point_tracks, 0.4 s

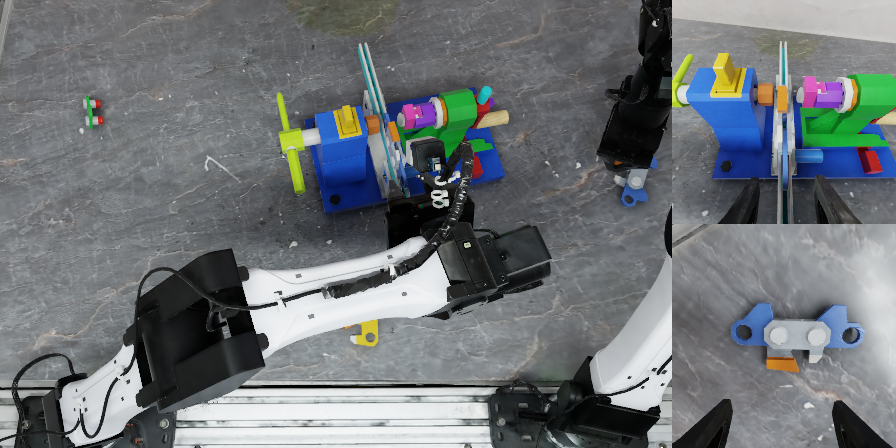R 417 -117 845, 18 35 92, -41 87 -26, 73. L 94 -48 741, -19 -64 75, 98 -20 7, 40. Camera 815, 1 -32 -95
0: (649.8, 97.9, 0.735)
1: (632.2, 117.3, 0.857)
2: (614.2, 170.8, 0.833)
10: (440.2, 250.0, 0.652)
11: (432.9, 182.1, 0.743)
12: (387.2, 191.2, 0.739)

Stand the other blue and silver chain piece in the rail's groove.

0: (650.2, 103.0, 0.736)
1: (637.0, 126.2, 0.856)
2: (619.8, 179.0, 0.828)
10: (440.2, 250.1, 0.652)
11: (433.1, 182.1, 0.744)
12: (387.0, 191.4, 0.739)
